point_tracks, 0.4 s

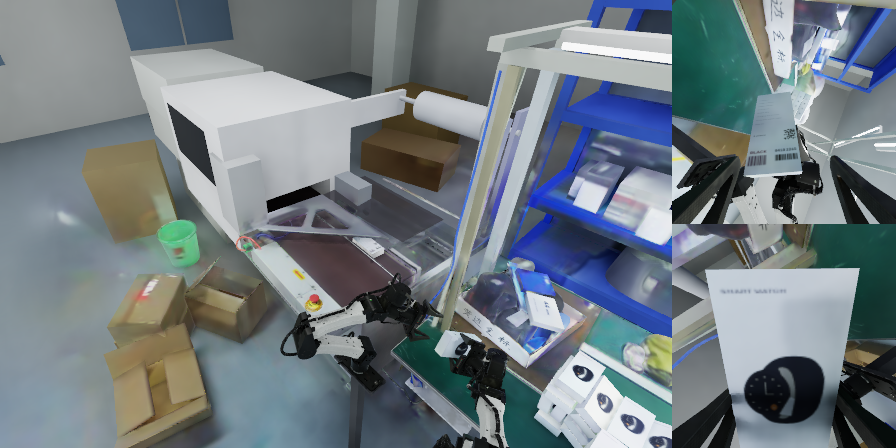R 420 422 1202, -24 -31 92, -41 89 20, 80. L 339 356 1215, 91 38 13, 40 -86 -32, 94. Camera 1244, 0 -81 -59
0: (478.9, 370.3, 1.092)
1: (464.6, 334.0, 1.192)
2: (450.6, 357.8, 1.212)
10: (402.5, 314.1, 1.199)
11: (441.2, 313.3, 1.197)
12: (425.1, 338.2, 1.233)

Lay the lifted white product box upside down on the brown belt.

0: (480.1, 365.9, 1.084)
1: (464.8, 329.6, 1.176)
2: (453.7, 347.2, 1.201)
10: (403.0, 314.3, 1.195)
11: (442.5, 313.5, 1.182)
12: (427.6, 338.7, 1.221)
